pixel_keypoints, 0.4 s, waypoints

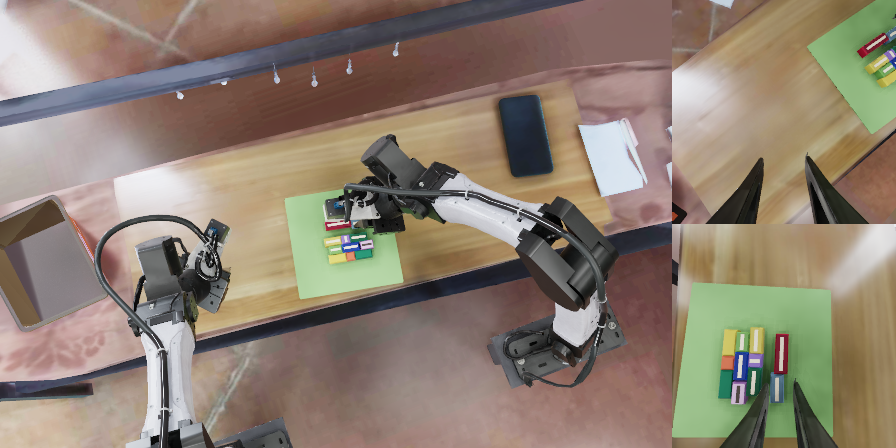R 40 -12 1297, -52 25 82, -19 -97 17, 22. L -212 76 1240, 22 -25 94, 90 42 -10, 40. Camera 1304, 0 -21 -98

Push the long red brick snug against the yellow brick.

R565487512514562476504474495 L351601500395577500363553500
